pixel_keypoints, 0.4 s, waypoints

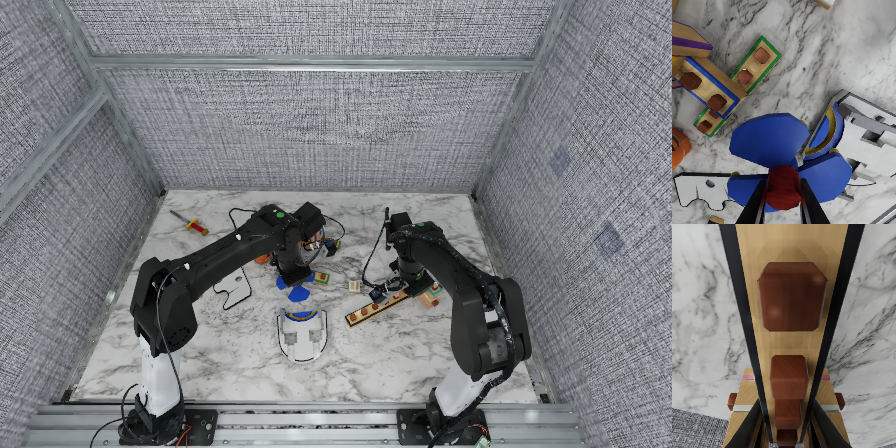R 198 170 878, 18 58 80, -47 -66 58, 31. L -102 139 851, 4 57 82, 45 72 -52, 24. Camera 869, 1 -64 -77

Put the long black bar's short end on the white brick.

R576560493576595506572587485 L460567531466605532463595518
